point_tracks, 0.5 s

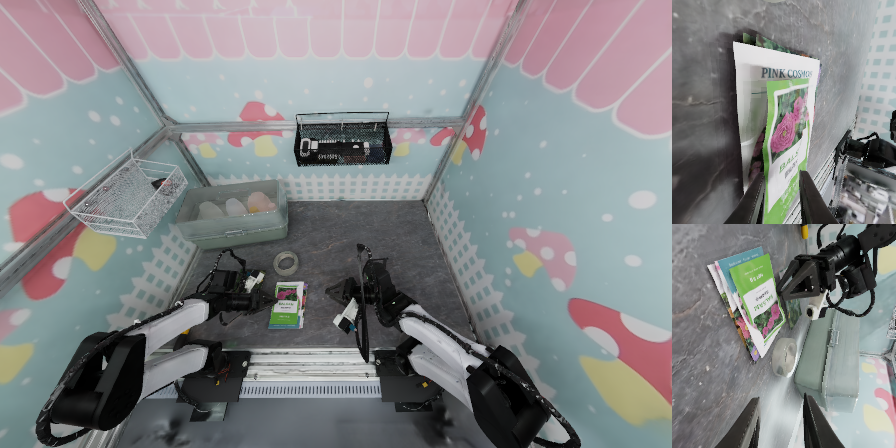R -14 233 670, -90 12 43, -37 -74 -57, 30. L -233 288 736, 80 23 56, 58 -55 -60, 25. Camera 797, 0 -62 -78
0: (366.2, 294.7, 0.619)
1: (334.5, 297.6, 0.684)
2: (328.8, 289.6, 0.656)
10: (237.7, 301.8, 0.669)
11: (275.0, 300.3, 0.723)
12: (270.3, 304.1, 0.750)

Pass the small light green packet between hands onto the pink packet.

0: (366.2, 294.8, 0.619)
1: (334.5, 297.7, 0.684)
2: (328.8, 289.7, 0.656)
10: (213.7, 298.6, 0.620)
11: (255.6, 298.1, 0.672)
12: (251.2, 302.0, 0.700)
